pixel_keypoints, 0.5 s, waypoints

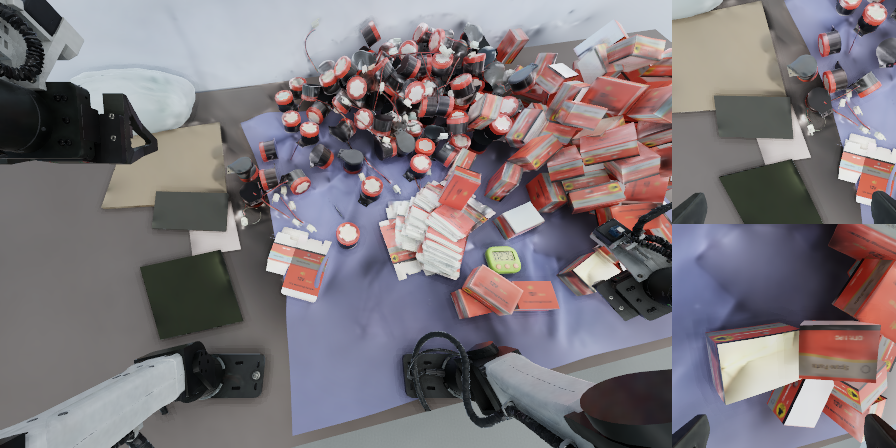R 518 86 455, 37 -5 93, 72 -62 -32, 89. L -278 -99 313, 0 -9 100, 100 0 0, 94. Camera 561, 0 -41 -91

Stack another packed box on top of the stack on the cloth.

R852583528770573519836522500 L140326500
